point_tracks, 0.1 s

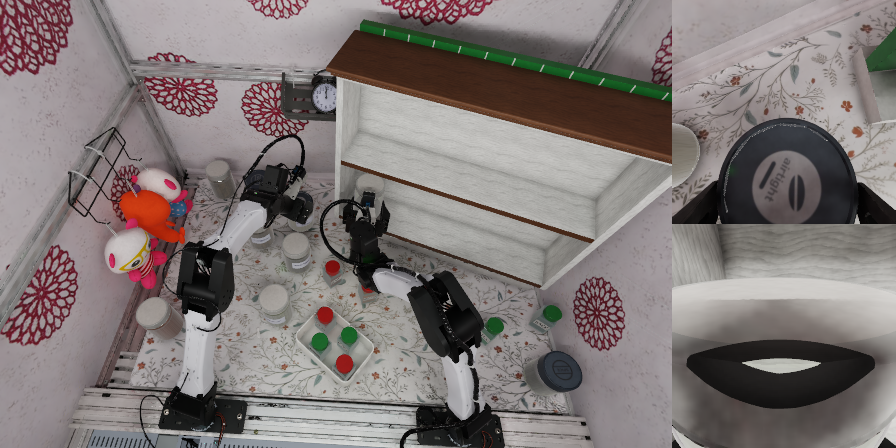R 90 -59 1008, 15 -78 61, 99 14 -7, 79. L -120 -59 1101, 30 -3 95, 87 41 -26, 92. Camera 982, 1 -57 -82
0: (363.3, 237.1, 0.935)
1: (350.3, 200.9, 1.012)
2: (385.2, 205.6, 1.005)
10: (279.3, 203.9, 0.987)
11: (312.5, 212.4, 1.086)
12: (281.9, 197.8, 1.116)

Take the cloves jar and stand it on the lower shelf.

0: (363.1, 234.7, 0.945)
1: (351.4, 199.9, 1.023)
2: (381.6, 203.0, 1.017)
10: (281.0, 204.4, 0.996)
11: (313.7, 212.8, 1.096)
12: (282.9, 198.2, 1.125)
